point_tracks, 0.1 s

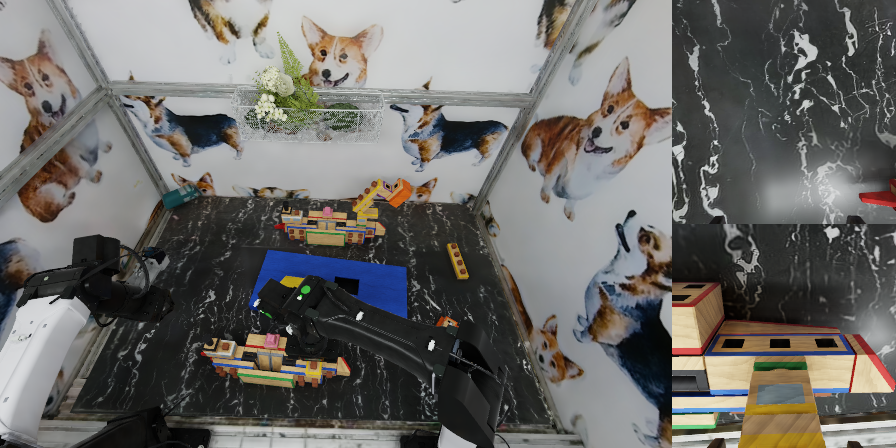R -43 282 649, -1 66 75, 100 8 -5, 53. L -400 180 675, 5 33 94, 98 14 -10, 53. Camera 803, 2 -65 -76
0: (314.0, 332.4, 0.559)
1: (299.7, 352.2, 0.651)
2: (333.0, 355.6, 0.648)
10: (119.9, 298.7, 0.562)
11: (173.7, 306.6, 0.671)
12: (143.7, 301.1, 0.678)

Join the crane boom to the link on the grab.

0: (314.5, 315.6, 0.532)
1: (297.7, 338.0, 0.624)
2: (332.9, 341.8, 0.622)
10: (119.9, 298.7, 0.562)
11: (173.9, 306.6, 0.671)
12: (143.6, 301.0, 0.678)
